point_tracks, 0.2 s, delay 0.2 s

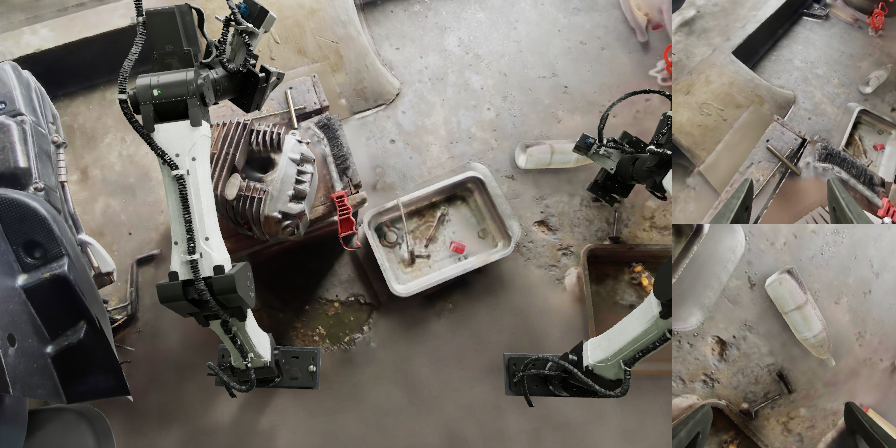R 572 -120 1025, -7 -12 99, 51 -86 -7, 94. L -113 -248 754, 50 -41 76, 78 59 -20, 51. Camera 1228, -1 -22 -98
0: (639.2, 169.3, 0.906)
1: (585.7, 191.5, 1.029)
2: (614.7, 146.0, 1.021)
10: (212.9, 81.6, 0.663)
11: (282.4, 80.1, 0.748)
12: (248.9, 56.6, 0.761)

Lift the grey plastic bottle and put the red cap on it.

0: (633.1, 160.8, 0.953)
1: (584.9, 184.4, 1.076)
2: (603.9, 136.5, 1.066)
10: (249.9, 75.9, 0.683)
11: (313.8, 83.7, 0.770)
12: (284.5, 57.2, 0.784)
